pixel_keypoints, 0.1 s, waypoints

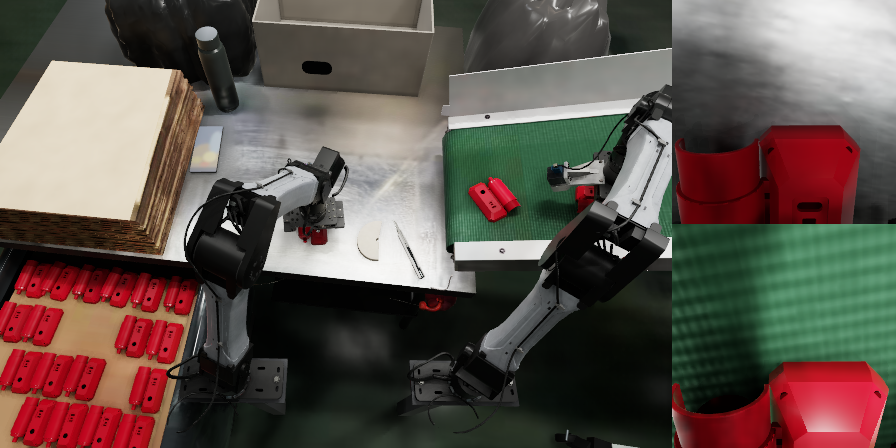R 529 -50 804, 25 44 86, 23 -89 39, 88. L -52 1 984, -2 32 95, 100 -7 5, 91. Camera 889, 1 -47 -88

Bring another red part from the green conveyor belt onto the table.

R787412505766502502763427506 L475478505501501505453506505
